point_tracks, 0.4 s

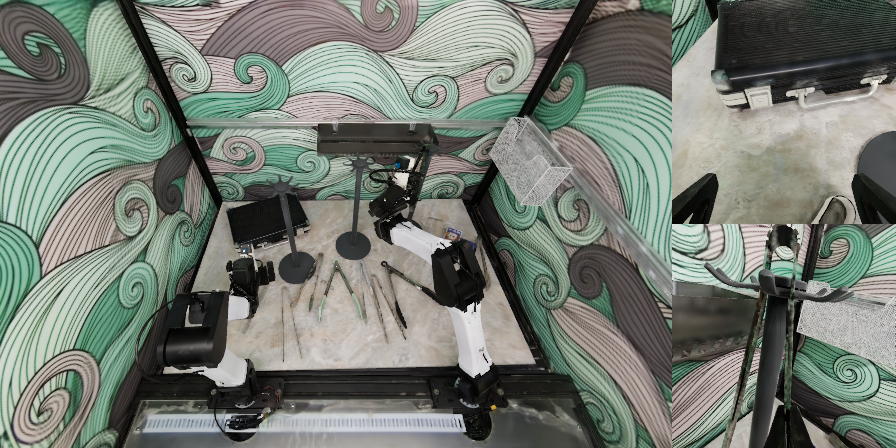R 264 -148 863, 77 -56 32, 61 48 -63, 3. L -285 146 955, -16 -32 93, 98 -13 12, 94. Camera 887, 0 -65 -76
0: (392.7, 197.2, 0.825)
1: (416.4, 175.9, 0.870)
2: (422.3, 178.6, 0.856)
10: (250.1, 283.5, 0.843)
11: (271.1, 263.2, 0.962)
12: (238.0, 268.1, 0.948)

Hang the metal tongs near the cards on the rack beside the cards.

0: (390.9, 202.7, 0.838)
1: (414.7, 181.6, 0.883)
2: (419.7, 184.1, 0.870)
10: (250.1, 283.4, 0.843)
11: (271.1, 263.1, 0.962)
12: (238.0, 268.1, 0.948)
